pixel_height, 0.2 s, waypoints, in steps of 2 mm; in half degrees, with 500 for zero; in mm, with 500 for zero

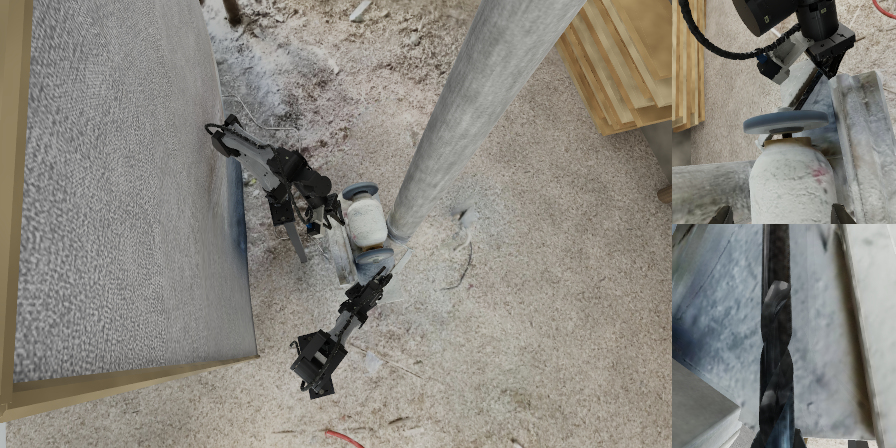R 100 1467 173, 15 86 48, 65 28 -71, 11. L 1 1196 341, 53 66 -53, -82 57 -9, 46. Camera 2701, 0 96 27, 100 0 0

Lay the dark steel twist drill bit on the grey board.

R365289617499502498489 L333224746503503506501
